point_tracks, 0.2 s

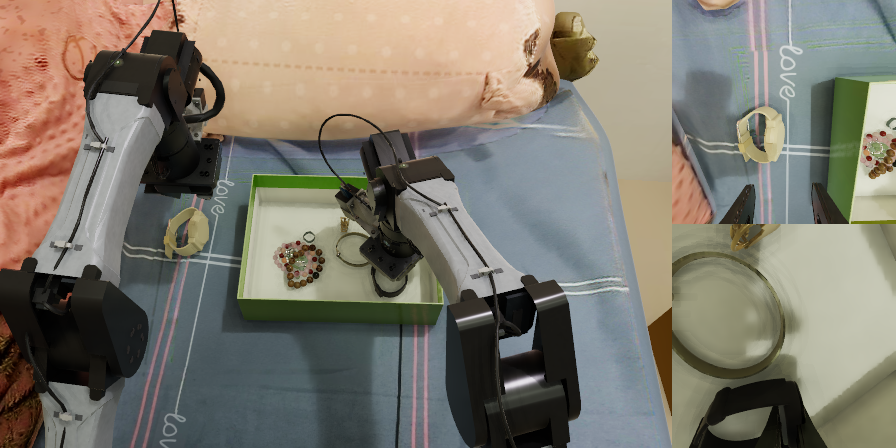R 94 53 877, 8 38 92, 69 -68 22, 9. L -196 -45 813, 1 40 92, 100 4 -3, 40. Camera 794, 0 -52 -86
0: (401.6, 229.6, 0.767)
1: (392.9, 266.5, 0.874)
2: (406.1, 252.8, 0.880)
10: (169.8, 146.1, 0.703)
11: (215.2, 192.3, 0.812)
12: (171.8, 190.4, 0.814)

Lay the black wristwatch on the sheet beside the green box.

0: (400.6, 229.9, 0.767)
1: (393.4, 265.7, 0.875)
2: (404.6, 254.1, 0.881)
10: (167.5, 142.6, 0.692)
11: (215.1, 187.6, 0.802)
12: (171.2, 187.0, 0.804)
